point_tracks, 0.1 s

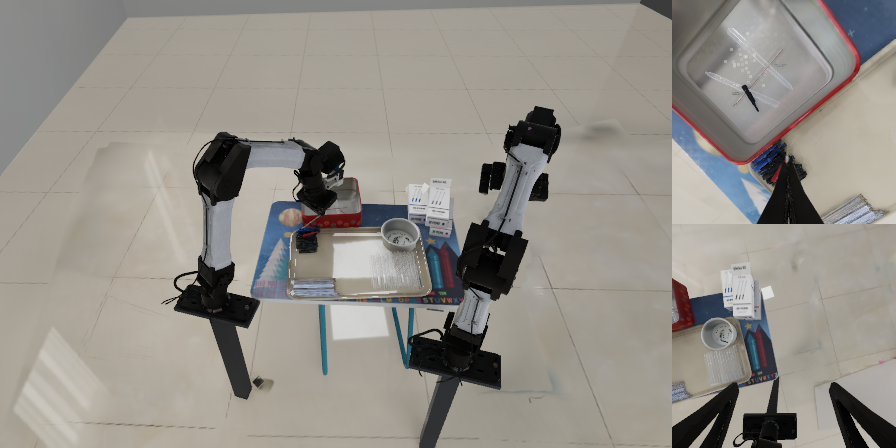R 399 -71 1020, 14 33 93, 97 16 -21, 95. L -43 -34 1305, 13 57 81, 80 42 -43, 2. Camera 953, 0 -73 -68
0: (520.3, 170.8, 0.908)
1: (482.1, 189.9, 1.031)
2: (533.6, 197.1, 1.008)
10: (314.6, 186.8, 1.208)
11: (324.5, 214.0, 1.301)
12: (318.7, 211.0, 1.310)

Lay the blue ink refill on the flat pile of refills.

0: (520.3, 170.8, 0.908)
1: (482.1, 189.9, 1.031)
2: (533.5, 197.0, 1.008)
10: (314.3, 192.0, 1.173)
11: (327.5, 219.1, 1.264)
12: (322.8, 215.7, 1.274)
